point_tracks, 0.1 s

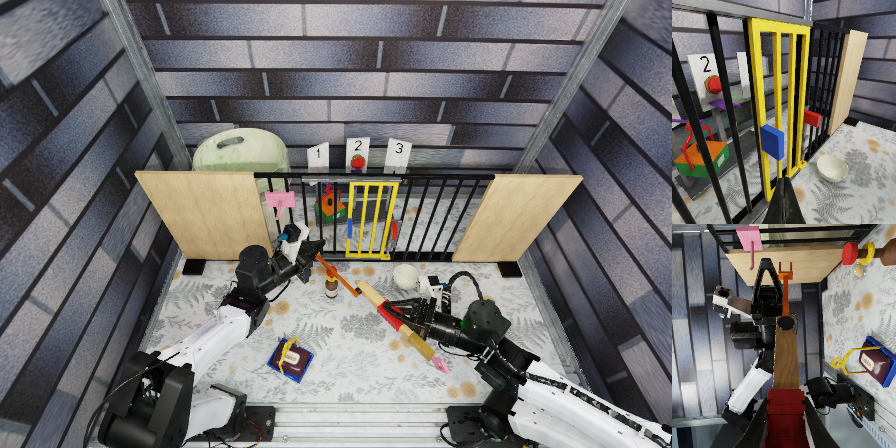R 112 182 691, -92 -26 29, 4 69 72, 23. L -36 48 784, 76 -48 45, 65 58 -48, 0. Camera 886, 1 -64 -77
0: (445.8, 329.0, 0.657)
1: (389.3, 304.2, 0.676)
2: (387.7, 314.3, 0.707)
10: (279.6, 270.7, 0.730)
11: (323.6, 246.5, 0.779)
12: (318.4, 241.4, 0.789)

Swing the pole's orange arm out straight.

0: (447.0, 329.5, 0.654)
1: (390.1, 306.3, 0.683)
2: (389.5, 310.7, 0.698)
10: (278.2, 268.5, 0.719)
11: (323.4, 244.8, 0.768)
12: (318.2, 239.7, 0.778)
